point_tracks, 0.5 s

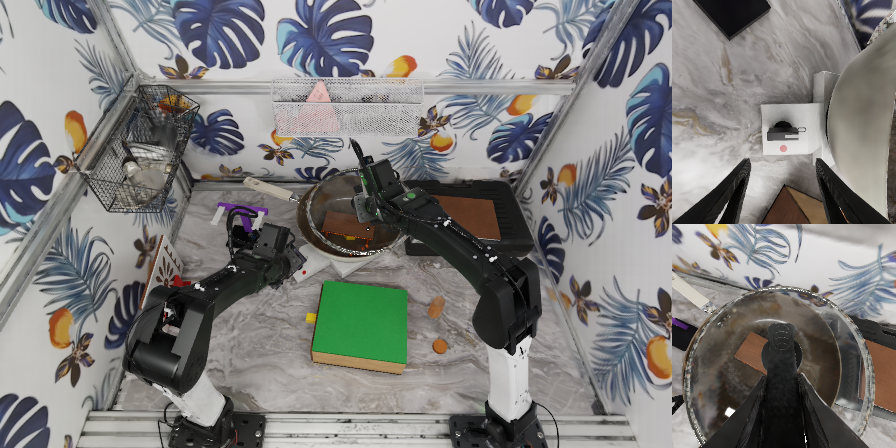R 81 -57 912, -17 -14 98, 96 -25 13, 32. L -123 112 958, 19 8 98, 71 -70 -8, 64. Camera 902, 1 -62 -78
0: (381.1, 205.9, 0.795)
1: (357.8, 204.4, 0.908)
2: (376.8, 199.6, 0.915)
10: (274.5, 266.9, 0.841)
11: (301.4, 254.5, 0.955)
12: (279.8, 275.8, 0.962)

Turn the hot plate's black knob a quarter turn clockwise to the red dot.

0: (377.7, 204.1, 0.792)
1: (356.7, 201.1, 0.904)
2: (363.9, 199.2, 0.909)
10: (274.6, 266.9, 0.841)
11: (301.5, 254.5, 0.955)
12: (279.8, 275.9, 0.962)
